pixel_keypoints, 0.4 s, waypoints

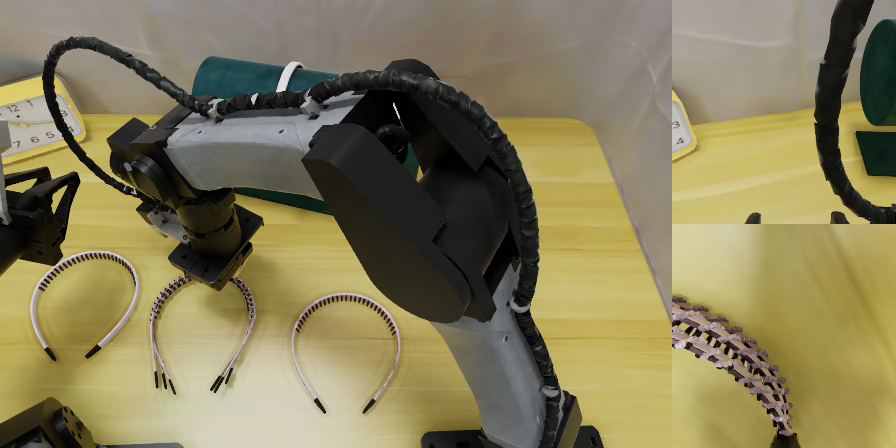R -138 64 627, -1 55 84, 50 -72 48, 1. L -301 -47 517, 20 -64 74, 98 18 -11, 31. Camera 592, 2 -54 -84

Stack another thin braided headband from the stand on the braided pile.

R376498500384594491405554510 L142550500246441499198428500
